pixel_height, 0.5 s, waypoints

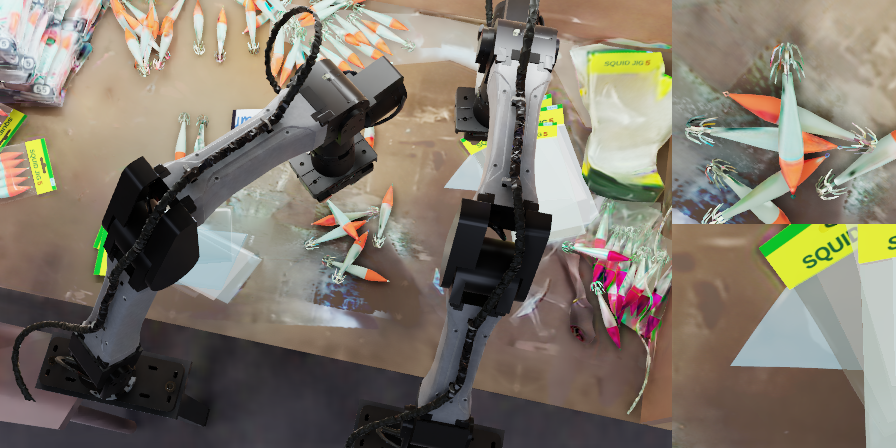R 210 1033 464, 0 100 -1, 100 0 -7, 21. L 1 1036 391, 4 100 -8, 83 1 55, 44. Camera 1168, 0 95 31, 100 0 0

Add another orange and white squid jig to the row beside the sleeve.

R483138134500500500499 L352222070500495500501
